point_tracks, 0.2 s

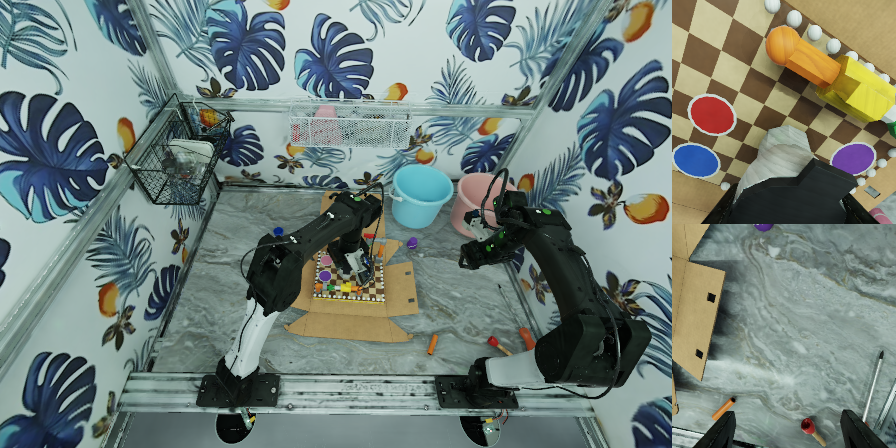R 383 103 777, -10 45 89, 97 -17 19, 71. L 31 117 846, -6 64 76, -89 31 -33, 57. Camera 854, 3 -64 -76
0: (500.9, 244.5, 0.670)
1: (459.6, 264.3, 0.768)
2: (488.2, 257.9, 0.786)
10: (350.3, 238.9, 0.754)
11: (334.9, 267.4, 0.833)
12: (357.3, 258.3, 0.859)

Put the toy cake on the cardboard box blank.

0: (501.0, 244.5, 0.670)
1: (459.8, 264.3, 0.768)
2: (488.2, 258.0, 0.785)
10: (352.2, 243.5, 0.771)
11: (343.7, 268.7, 0.857)
12: (354.0, 264.3, 0.868)
